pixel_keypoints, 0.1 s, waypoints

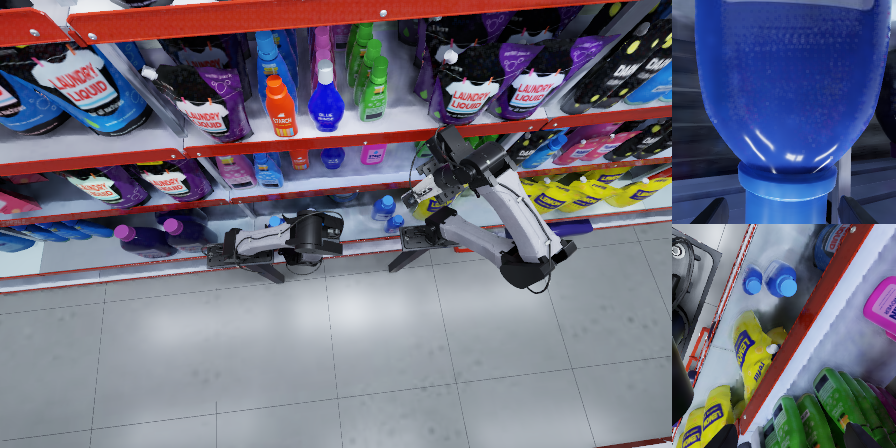R 255 -110 833, -9 2 100, -55 -83 -3, 65. L -220 -5 1117, -45 -63 64, -86 49 -13, 66. Camera 1288, 0 -29 -96

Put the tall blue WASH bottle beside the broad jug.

R613428500600457500585422500 L452531499435503502446494497
